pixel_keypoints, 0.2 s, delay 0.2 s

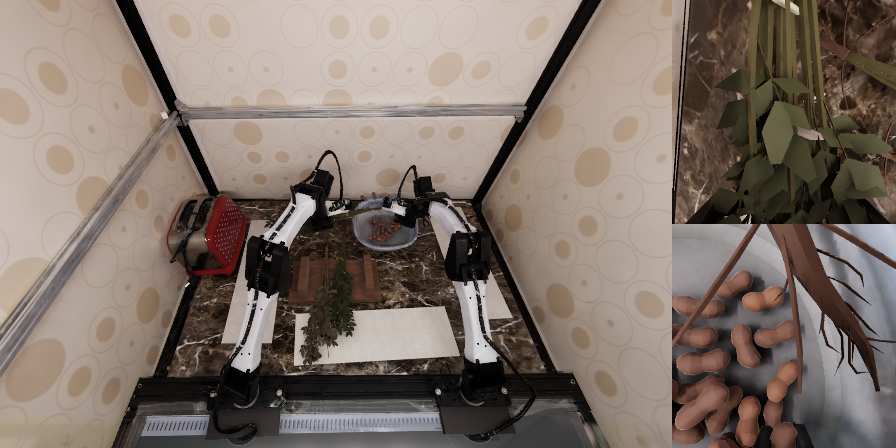R 244 -23 1115, -41 21 89, 29 -90 34, 12. L -53 -16 1015, 6 28 96, 27 92 -29, 71. Camera 896, 0 -64 -77

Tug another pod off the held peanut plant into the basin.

R578479499559494501560487497 L481477500488503506484484494
